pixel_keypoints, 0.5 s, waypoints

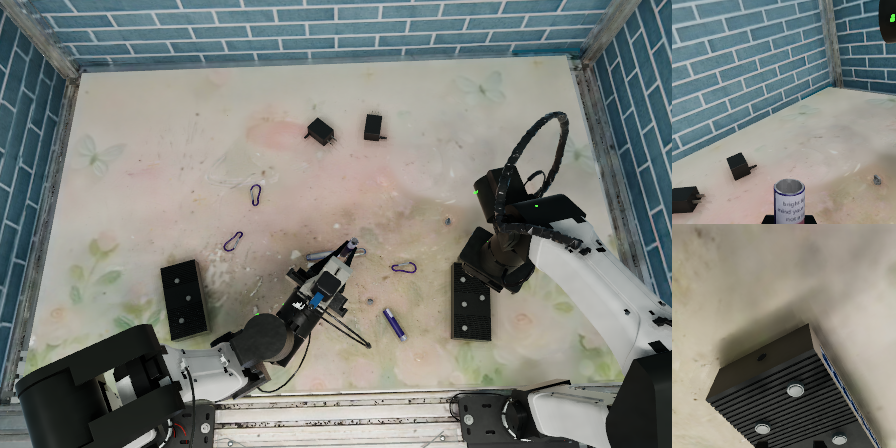R 249 86 780, -1 37 93, 82 53 -20, 19. L 17 40 690, 59 -78 22, 80 60 -1, 12. Camera 828, -2 -34 -94

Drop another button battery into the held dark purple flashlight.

R667538513633560513656579511 L464635500516545500506534500
